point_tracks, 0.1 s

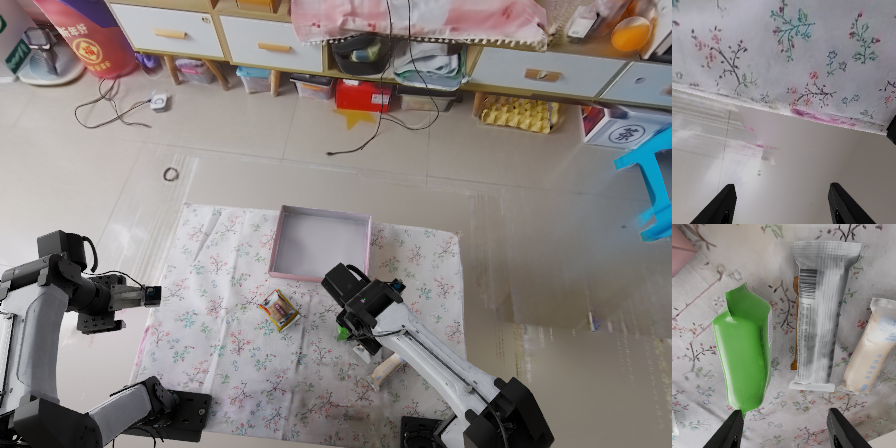R 59 234 805, 0 43 90, 73 61 -29, 57. L -457 185 782, -2 42 91, 14 90 -41, 62. Camera 920, 2 -41 -91
0: (366.8, 320.5, 0.696)
1: (349.6, 318.8, 0.816)
2: (376.3, 343.5, 0.793)
10: (87.9, 297.5, 0.673)
11: (119.4, 330.4, 0.766)
12: (123.0, 291.9, 0.799)

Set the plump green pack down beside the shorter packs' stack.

0: (363.0, 312.3, 0.706)
1: (345.4, 311.0, 0.826)
2: (372.1, 335.2, 0.805)
10: (87.9, 297.4, 0.673)
11: (119.4, 330.5, 0.766)
12: (123.0, 291.6, 0.800)
